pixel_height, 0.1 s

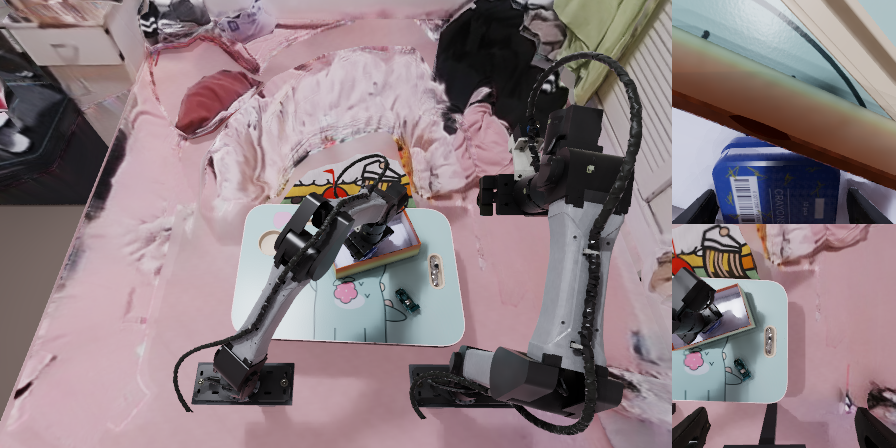R 292 586 377, 1 89 45, 100 0 -2, 93. L 61 969 476, -10 99 6, 76 3 65, 82. Camera 995, -2 87 49, 100 2 0

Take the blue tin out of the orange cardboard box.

L364247022501501500499
